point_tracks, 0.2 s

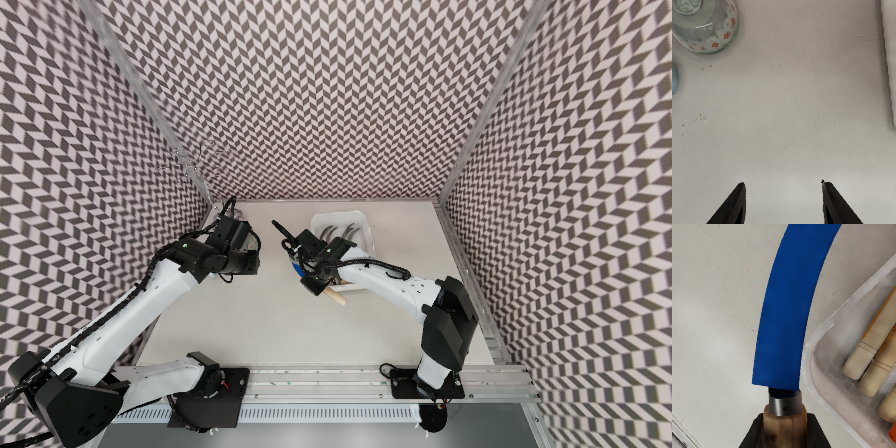R -65 180 684, -26 46 85, 59 -62 52, 22. L -264 120 671, 1 21 98, 100 1 -1, 46. Camera 798, -1 -63 -78
0: (323.3, 271.0, 0.582)
1: (310.7, 286.9, 0.673)
2: (319.3, 276.8, 0.694)
10: (231.3, 261.4, 0.554)
11: (260.6, 263.4, 0.670)
12: (239.3, 263.2, 0.671)

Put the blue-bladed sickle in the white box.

0: (326.1, 256.2, 0.599)
1: (316.7, 267.9, 0.701)
2: (321.3, 264.0, 0.710)
10: (231.2, 261.4, 0.553)
11: (260.7, 263.3, 0.670)
12: (239.2, 263.1, 0.671)
